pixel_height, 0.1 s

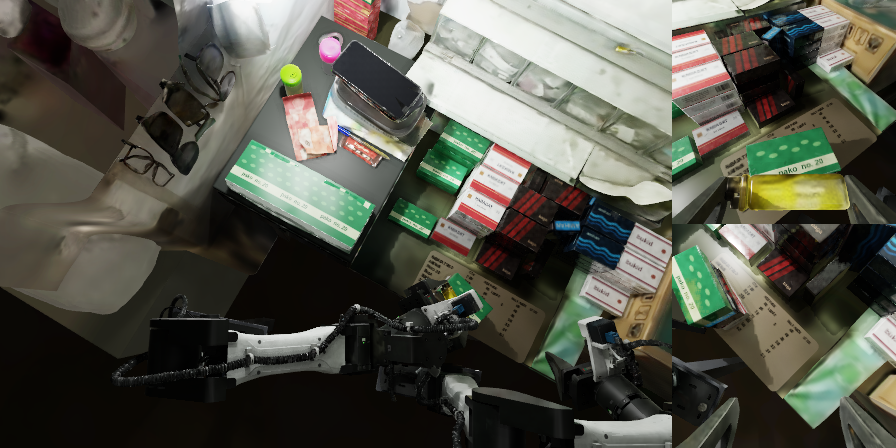R 409 781 -73, -16 84 52, 96 1 27, 71. L 215 804 9, 77 51 38, 46 -4 -89, 81. Camera 951, 0 98 19, 100 0 0

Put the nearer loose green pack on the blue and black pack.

R571352170500500500501 L454305148500500500498
